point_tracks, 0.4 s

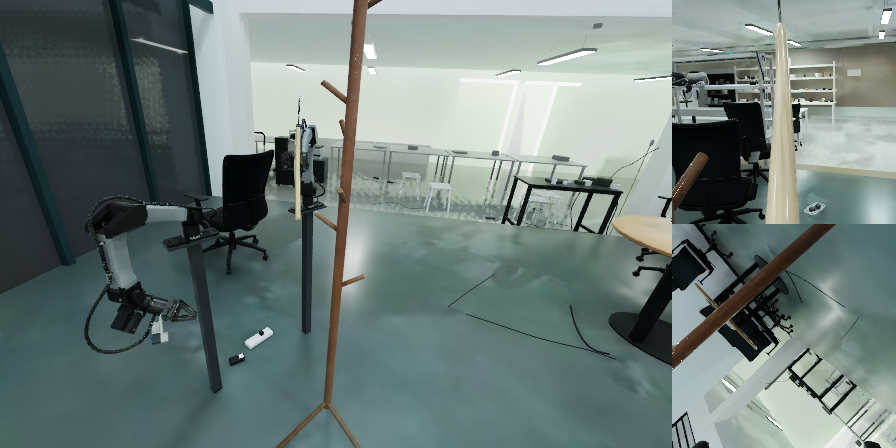R -498 319 999, 89 36 28, -43 43 79, 60. L -145 -236 1027, 17 9 -98, -98 6 -16, 12. Camera 1417, 5 -92 -38
0: (156.4, 305.6, 0.966)
1: (193.4, 313.3, 0.968)
2: (192.7, 317.4, 1.031)
10: (294.5, 162.1, 1.144)
11: (290.9, 158.1, 1.024)
12: (299.9, 158.0, 1.029)

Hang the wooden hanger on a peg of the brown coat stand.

0: (156.4, 305.6, 0.965)
1: (193.4, 313.3, 0.967)
2: (192.7, 317.4, 1.031)
10: (298.8, 156.3, 1.146)
11: (298.9, 147.5, 1.027)
12: (304.4, 147.6, 1.031)
